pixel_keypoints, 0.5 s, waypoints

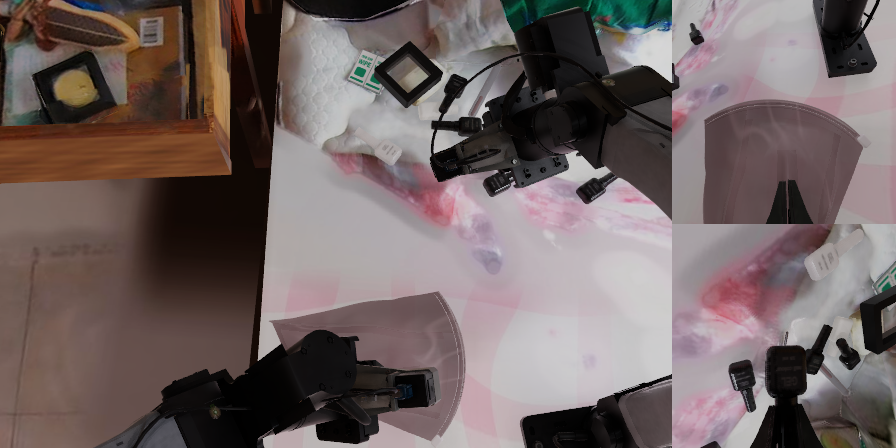R 194 -95 780, -20 2 98, -35 -94 -5, 14. L 61 168 696, 74 3 67, 10 98 -15, 3. Camera 815, 0 -29 -96

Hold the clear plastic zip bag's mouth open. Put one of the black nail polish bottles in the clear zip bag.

R732404399675442413669418415 L443753505541727485537700484
